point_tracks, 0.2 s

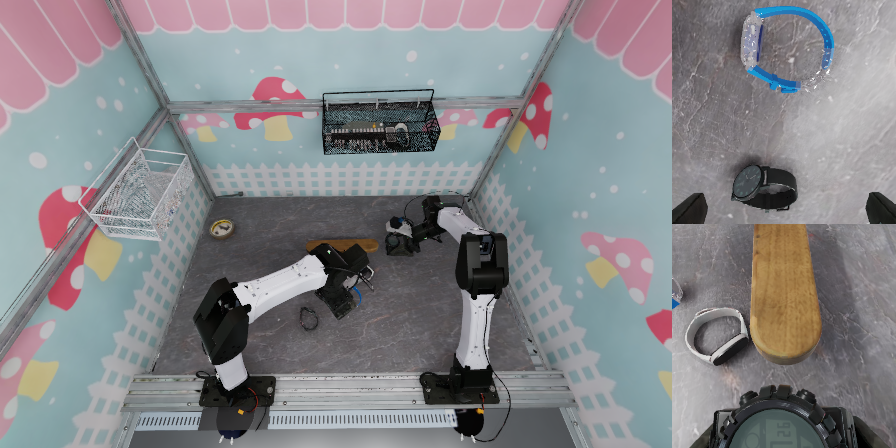R 197 73 976, -77 39 50, 1 -78 63, 70. L -8 224 815, 1 55 84, 60 67 -44, 92. Camera 888, 0 -62 -78
0: (422.8, 231.8, 0.916)
1: (392.9, 255.5, 0.948)
2: (389.9, 234.4, 1.004)
10: (332.3, 285.2, 0.715)
11: (345.0, 315.1, 0.790)
12: (322.4, 285.3, 0.840)

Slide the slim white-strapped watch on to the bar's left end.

0: (422.8, 231.8, 0.916)
1: (392.8, 254.2, 0.951)
2: (390.1, 235.6, 1.001)
10: (325.0, 286.3, 0.719)
11: (333.7, 319.4, 0.789)
12: (310.1, 289.8, 0.836)
